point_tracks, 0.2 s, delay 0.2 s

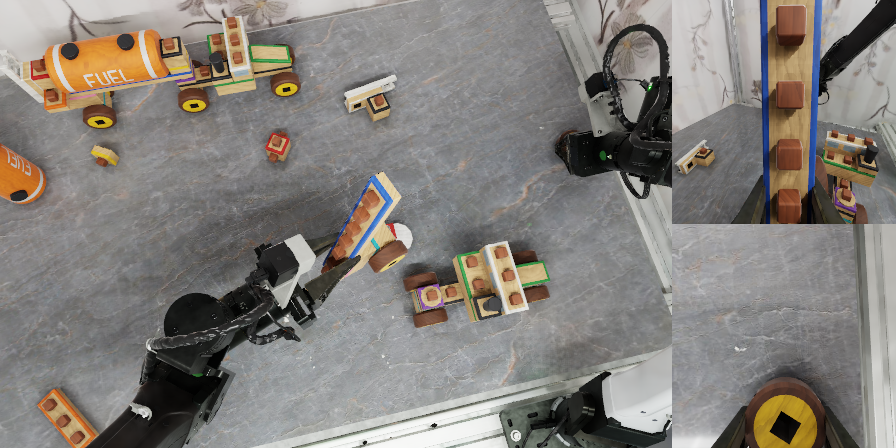R 405 -132 805, -11 -23 97, 97 -22 6, 51. L 8 32 567, 84 -52 15, 54 80 -26, 31. Camera 759, 0 -27 -96
0: (625.1, 152.1, 0.689)
1: (555.8, 150.2, 0.803)
2: (595.6, 141.6, 0.807)
10: (254.9, 305.7, 0.549)
11: (354.4, 268.9, 0.561)
12: (331.1, 233.8, 0.574)

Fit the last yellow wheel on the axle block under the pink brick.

0: (631.8, 148.3, 0.649)
1: (567.7, 145.2, 0.763)
2: (585.0, 139.9, 0.766)
10: (258.8, 327.0, 0.547)
11: (343.5, 266.4, 0.568)
12: (333.0, 253.5, 0.567)
